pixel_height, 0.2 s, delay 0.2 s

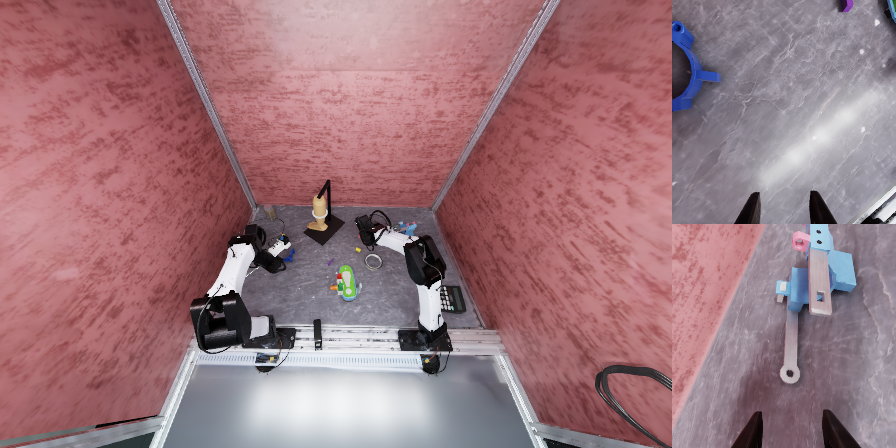R 257 776 603, 58 53 62, 35 53 -78, 35. L -224 731 375, 36 92 17, 80 -21 -57, 29. Camera 873, 1 77 64, 100 -1 0

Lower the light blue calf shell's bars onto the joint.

R393231113521514500501 L281267142500500500501
